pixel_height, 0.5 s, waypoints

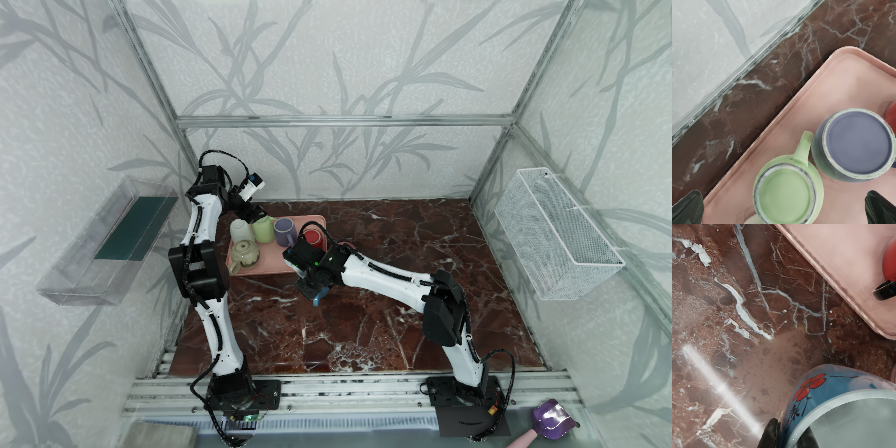R -84 756 392, -31 91 27, 64 -1 77, 8. L -285 709 676, 44 72 54, 71 10 -70, 90. Camera 889, 0 77 64, 100 0 0

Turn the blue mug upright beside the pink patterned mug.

R308285134499497502492 L255211156493497504501
